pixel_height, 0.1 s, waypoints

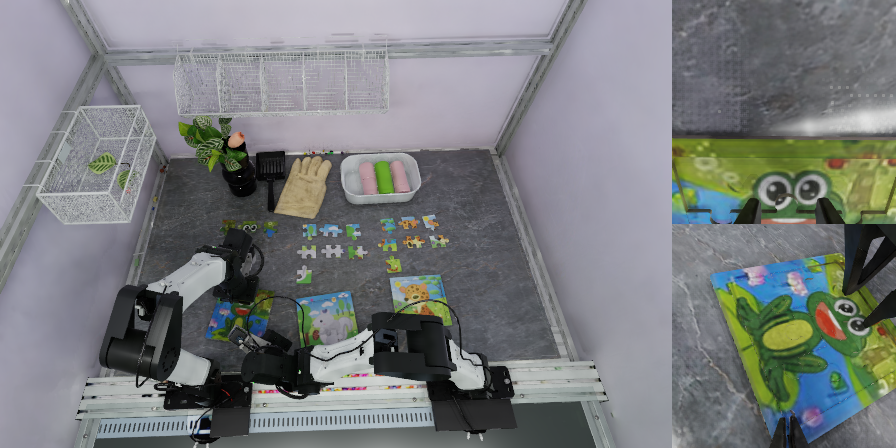R -201 933 246, -60 59 55, 54 -21 81, 0. L -247 947 365, 1 100 5, 99 0 -14, 30. Camera 970, 0 85 53, 100 0 0

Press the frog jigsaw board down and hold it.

R258344017500500498500 L244300019496500501501
